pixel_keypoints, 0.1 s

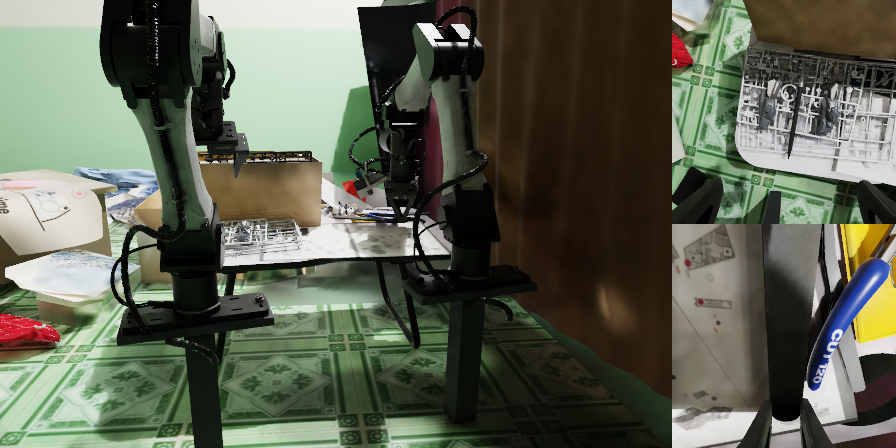R 153 -17 1166, 1 97 25, 25 -24 94, 20. L -236 -96 930, -12 75 65, 96 -8 27, 93. Camera 315, -1 -97 -26

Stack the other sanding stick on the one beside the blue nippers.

R575378513573457522573453511 L371337500406421501340425499
